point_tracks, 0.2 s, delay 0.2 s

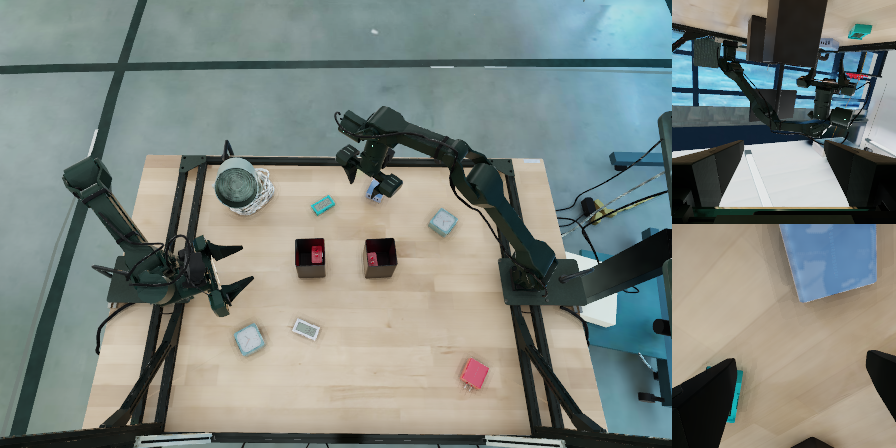R 74 -99 1124, -17 58 80, 77 58 -27, 70. L -210 91 916, 92 -33 22, -40 -77 49, 80. Camera 1056, 1 -41 -91
0: (372.8, 157.5, 1.028)
1: (350.0, 179.4, 1.136)
2: (375.3, 197.4, 1.112)
10: (190.6, 283.4, 0.890)
11: (237.2, 246.4, 0.941)
12: (249.7, 282.6, 0.891)

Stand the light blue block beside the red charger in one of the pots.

0: (385.9, 148.1, 1.058)
1: (361.6, 174.6, 1.157)
2: (389.8, 188.0, 1.139)
10: (190.5, 283.3, 0.890)
11: (237.2, 246.4, 0.941)
12: (249.7, 282.7, 0.891)
